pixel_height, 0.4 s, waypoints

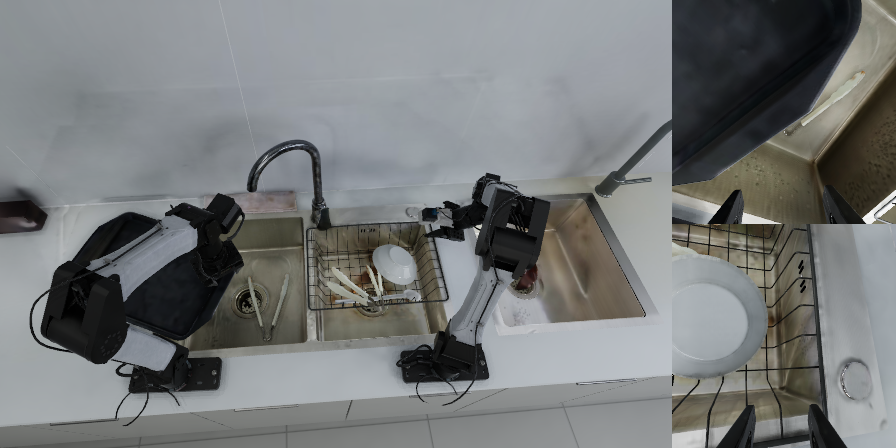R 272 895 561, -63 76 18, -2 -24 97, 36. L -262 849 392, 0 100 0, 82 0 57, 53. Camera 942, 1 84 54, 100 -1 0

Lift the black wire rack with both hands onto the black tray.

R428229047500500500499 L264291089499535501501
